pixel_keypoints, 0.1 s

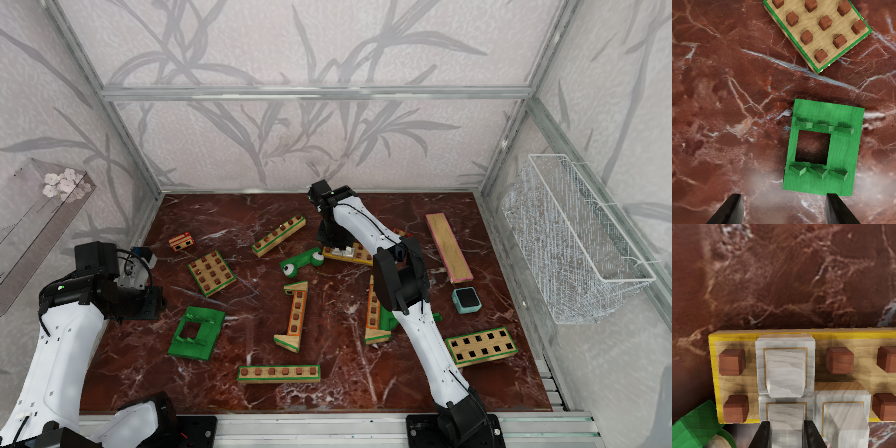R 6 65 1021, 5 47 88, 97 18 -15, 18. L -410 179 771, 0 27 96, 100 0 0, 47. Camera 876, -1 -64 -77

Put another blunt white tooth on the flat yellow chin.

R500507503498536500507537501 L286616500335620500302620500
